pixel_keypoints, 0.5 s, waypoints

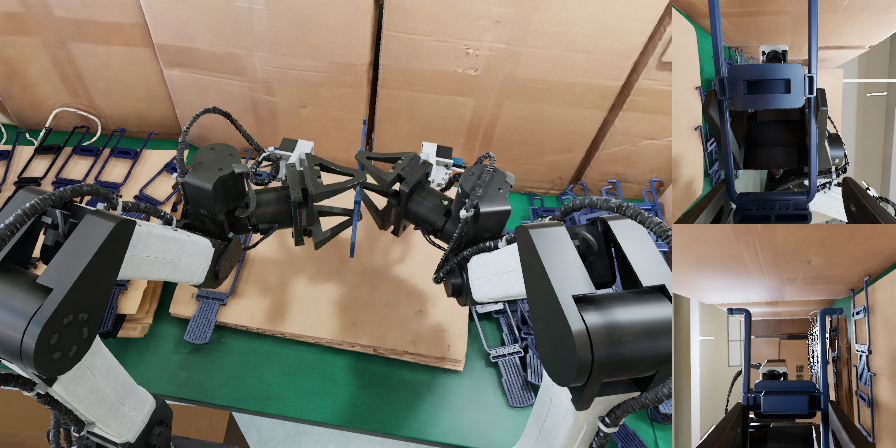R 38 -73 733, -80 -49 36, -3 62 78, 55. L 25 -36 691, 98 -15 15, 3 -60 -80, 76. Camera 728, 0 -60 -80

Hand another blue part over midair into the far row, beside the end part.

R600485500529400506526447494 L432480515521421519516493521
